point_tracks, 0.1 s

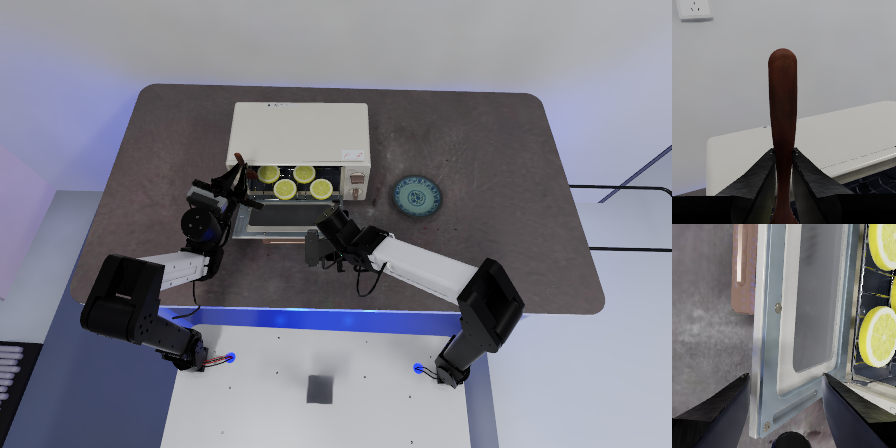R -12 17 937, -26 -16 95, -4 -98 -18, 45. L -221 -134 869, 34 -90 25, 94 35 -2, 11. Camera 945, 2 -46 -89
0: (344.5, 240.7, 0.823)
1: (331.7, 243.4, 0.943)
2: (330.6, 218.2, 0.931)
10: (220.4, 212.9, 0.838)
11: (248.0, 169.5, 0.869)
12: (235.9, 164.9, 0.869)

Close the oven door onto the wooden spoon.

0: (344.6, 215.7, 0.795)
1: (330.8, 223.0, 0.914)
2: (330.5, 197.2, 0.905)
10: (220.3, 212.9, 0.838)
11: (245.8, 168.7, 0.869)
12: (237.9, 165.7, 0.869)
